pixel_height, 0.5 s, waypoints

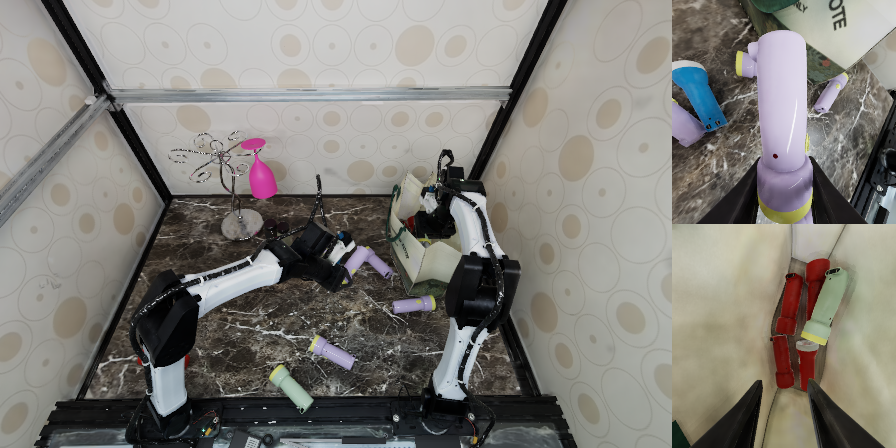R 260 717 559, -18 95 25, 98 16 9, 48. L 26 751 431, 60 78 19, 64 -33 -69, 44. Camera 878, 1 77 64, 100 -1 0

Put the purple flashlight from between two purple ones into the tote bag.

R431221237508513486499 L345266177498489474485
